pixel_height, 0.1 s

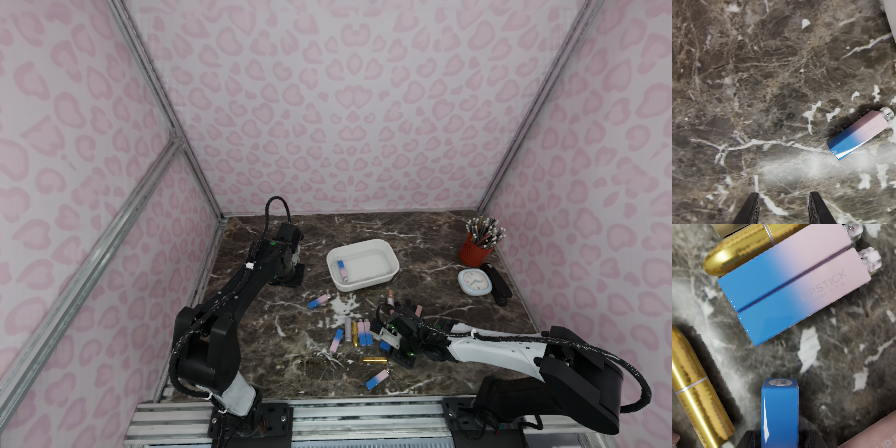R 167 874 259, -31 94 17, 46 -1 89, 32. L -146 757 426, 1 97 24, 99 3 -16, 29. Camera 893, 0 75 66, 100 1 0

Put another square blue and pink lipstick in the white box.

R393349019499500500499 L289282142500510497499
